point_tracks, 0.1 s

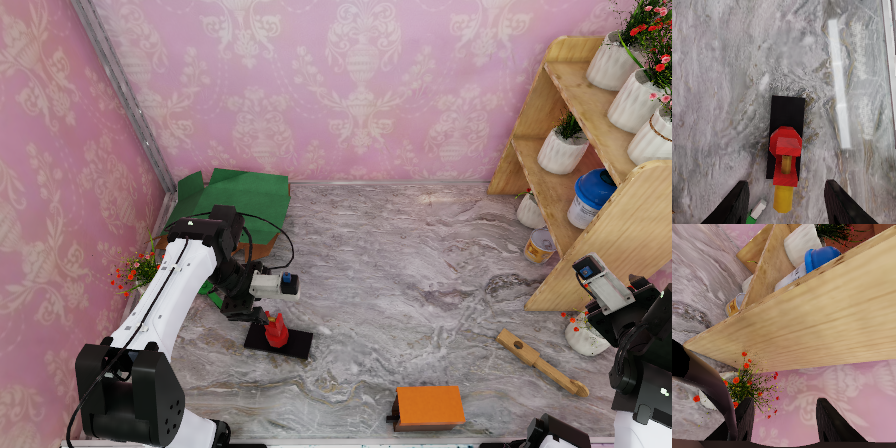R 473 107 662, 38 -39 84, 60 -59 -54, 46. L -139 168 794, 41 60 69, -10 78 -62, 55. Camera 891, 0 -62 -78
0: (639.3, 332.7, 0.561)
1: (601.2, 298.0, 0.680)
2: (640.3, 278.1, 0.645)
10: (230.6, 277.4, 0.712)
11: (262.1, 325.6, 0.771)
12: (270.1, 291.4, 0.817)

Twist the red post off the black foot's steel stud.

0: (639.2, 332.7, 0.561)
1: (601.3, 298.0, 0.680)
2: (640.0, 278.2, 0.645)
10: (223.3, 281.5, 0.726)
11: (257.5, 329.6, 0.778)
12: (267.7, 296.1, 0.824)
